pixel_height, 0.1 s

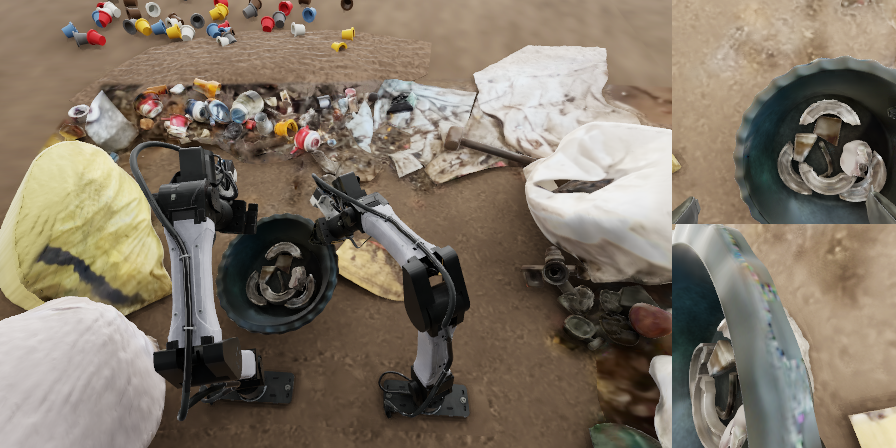R -52 824 515, -63 77 12, 71 51 49, 21. L -227 659 460, 3 88 47, 100 -1 -6, 92. Camera 964, 0 82 57, 100 0 0

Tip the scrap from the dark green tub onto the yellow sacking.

R326217210516500506479 L232221306
